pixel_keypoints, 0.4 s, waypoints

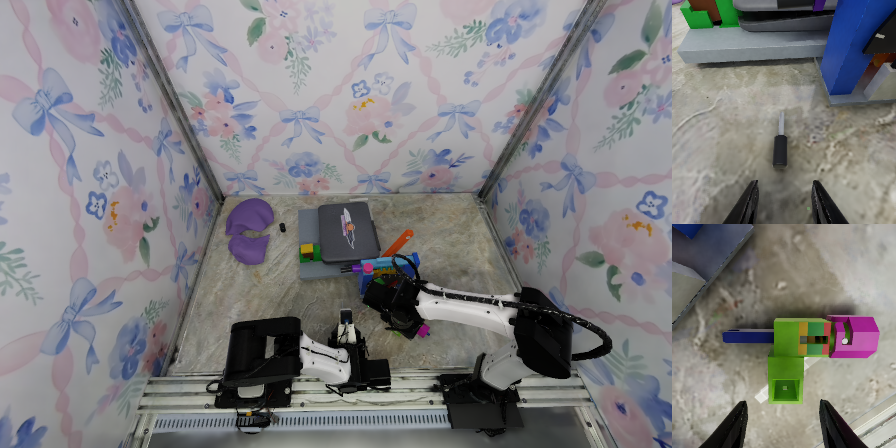R 192 292 826, 16 47 87, 77 48 -41, 53. L 27 310 837, -2 -35 93, 100 -2 1, 37. Camera 900, 0 -62 -78

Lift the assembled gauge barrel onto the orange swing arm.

R566636499554634502577660497 L510702495516652495501653495
